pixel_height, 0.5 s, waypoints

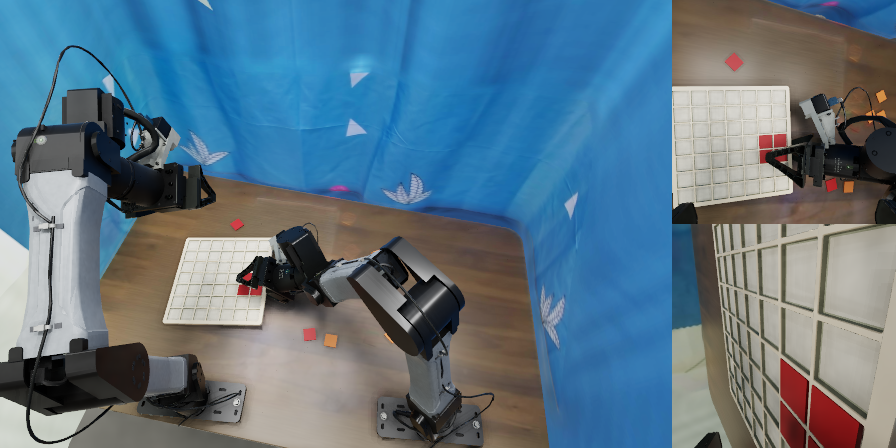R -169 799 359, -82 55 12, 56 83 0, 66. L -240 533 392, 31 86 40, 95 -31 -6, 91. Camera 836, 2 84 55, 100 -2 0

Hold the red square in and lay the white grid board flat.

R277280046505497487501 L187200303500500500501
